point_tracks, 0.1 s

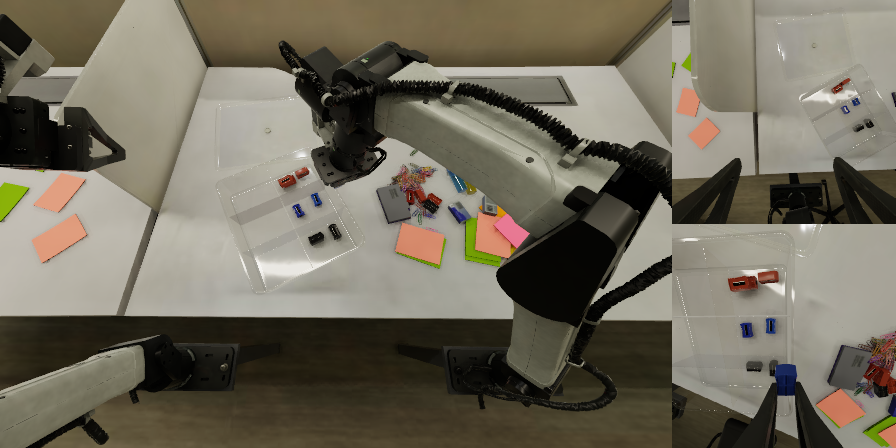R 4 -90 501, -14 26 96, 89 -38 24, 18. L -339 -95 328, 3 -5 100, 100 3 -3, 94. Camera 554, -1 -41 -91
0: (349.6, 146.3, 0.387)
1: (329.4, 182.7, 0.497)
2: (346.3, 176.3, 0.506)
10: (-72.4, 117.8, 0.208)
11: (121.6, 152.5, 0.326)
12: (38.1, 151.0, 0.330)

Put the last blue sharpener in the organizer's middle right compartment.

0: (328.5, 157.8, 0.405)
1: (318.2, 191.8, 0.516)
2: (329.1, 188.0, 0.521)
10: (-72.7, 117.8, 0.208)
11: (121.6, 152.5, 0.326)
12: (38.0, 151.0, 0.330)
